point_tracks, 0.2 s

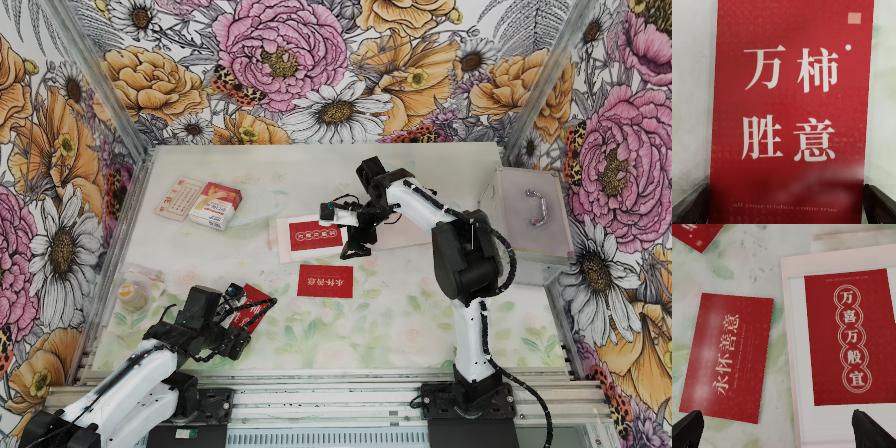R 19 40 1017, -56 53 64, -6 -79 61, 95. L -252 254 967, 19 18 97, 89 38 -24, 90. Camera 966, 0 -54 -84
0: (373.1, 213.7, 0.941)
1: (345.2, 259.3, 0.982)
2: (342.1, 222.0, 1.052)
10: (205.2, 334.9, 0.852)
11: (249.6, 341.1, 0.954)
12: (211.3, 320.8, 0.981)

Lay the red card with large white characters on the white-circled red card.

0: (377.7, 225.9, 0.924)
1: (342.4, 267.4, 0.965)
2: (343.4, 228.1, 1.033)
10: (203.7, 326.7, 0.835)
11: (249.8, 330.5, 0.938)
12: (212.2, 310.0, 0.964)
